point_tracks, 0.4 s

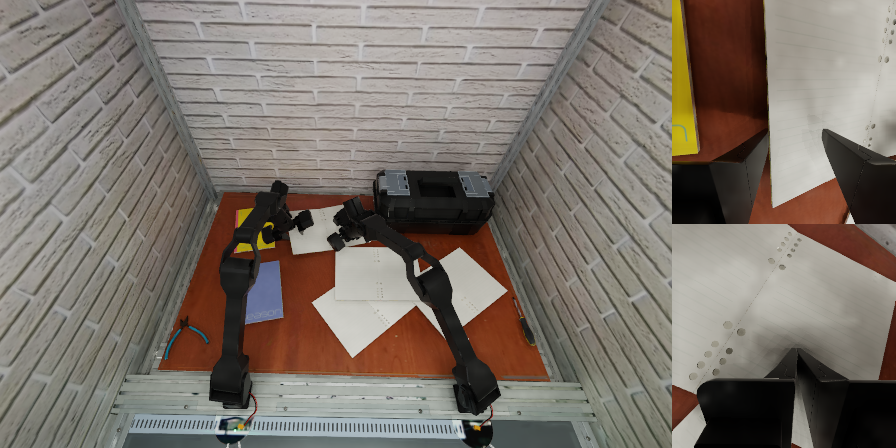R 35 30 1097, -30 9 95, 76 -57 30, 0. L -151 43 1064, 27 46 85, 92 -38 -9, 48. Camera 890, 1 -63 -78
0: (356.7, 229.5, 0.984)
1: (343.0, 233.4, 1.094)
2: (347.0, 230.4, 1.100)
10: (281.3, 220.5, 0.963)
11: (303.7, 232.2, 1.061)
12: (287.0, 239.0, 1.067)

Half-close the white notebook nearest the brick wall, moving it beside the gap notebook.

0: (356.2, 230.1, 0.987)
1: (342.8, 234.8, 1.097)
2: (346.7, 231.8, 1.103)
10: (281.3, 218.7, 0.937)
11: (304.6, 226.8, 1.040)
12: (288.1, 234.4, 1.049)
